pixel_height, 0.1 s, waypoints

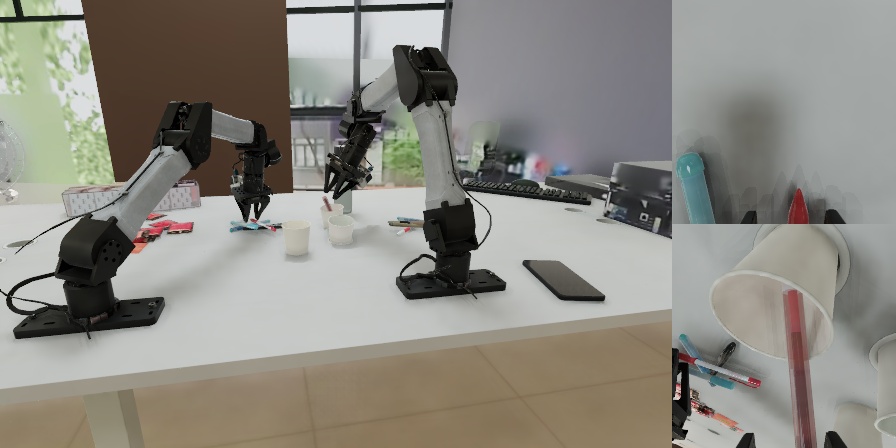R -11 219 969, -49 87 -5, 63 31 -71, 36. L -249 306 1026, -15 97 18, 77 0 64, 35. Camera 329, 0 31 95, 100 0 0

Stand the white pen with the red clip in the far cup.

R333186128497498501501 L253219015500501500499
